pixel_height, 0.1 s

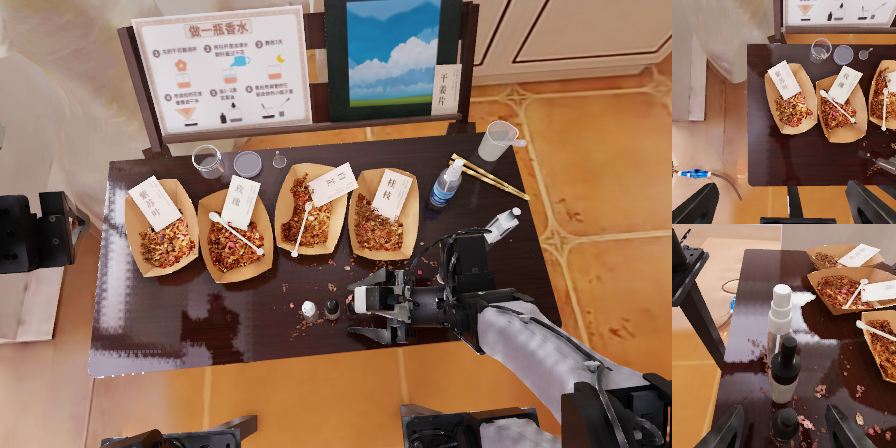R 32 651 107, -90 43 5, 2 -7 100, 61. L -316 403 152, -4 89 46, 100 -1 9, 92. Camera 701, 0 93 36, 100 0 0

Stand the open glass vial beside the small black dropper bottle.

R360305070503498505502 L035226298
